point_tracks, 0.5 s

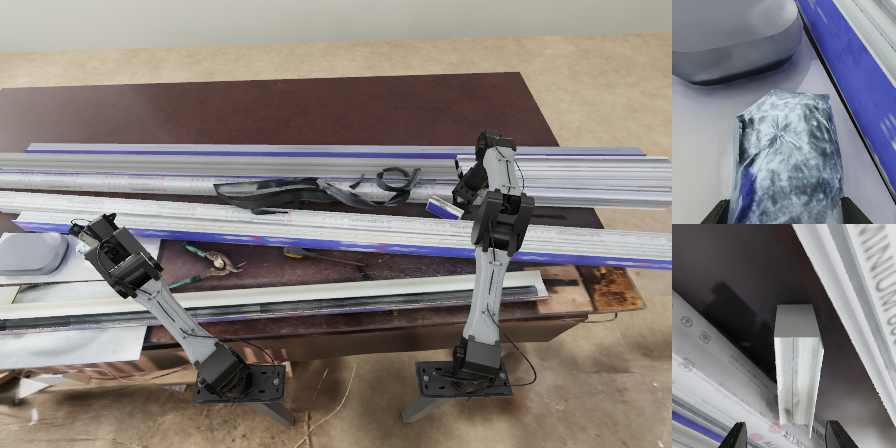R 390 -80 1097, -12 45 89, -61 68 -42, 45. L -737 85 1091, -78 12 62, 30 -80 53, 60. Camera 974, -2 -56 -83
0: (478.4, 176.9, 0.991)
1: (464.9, 191.9, 1.111)
2: (455.4, 205.3, 1.084)
10: (114.8, 248.3, 1.017)
11: (108.1, 240.8, 1.112)
12: (91.4, 262.2, 1.070)

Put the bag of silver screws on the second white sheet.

0: (471.6, 189.8, 1.036)
1: (459.1, 203.7, 1.155)
2: (450.4, 216.6, 1.127)
10: (119.1, 252.7, 1.029)
11: (111.7, 246.5, 1.123)
12: (97.4, 264.9, 1.086)
